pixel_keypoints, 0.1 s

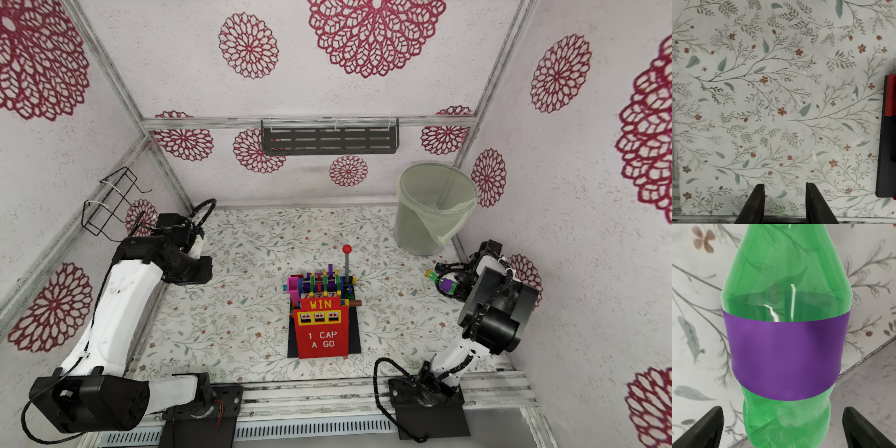R 443 223 911, 13 48 87, 51 -78 35, 81. L -367 145 732, -1 39 92, 100 -4 3, 25. Camera 884, 0 -65 -76

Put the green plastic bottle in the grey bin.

R637581511620617509631576512 L346562500376577500363578500
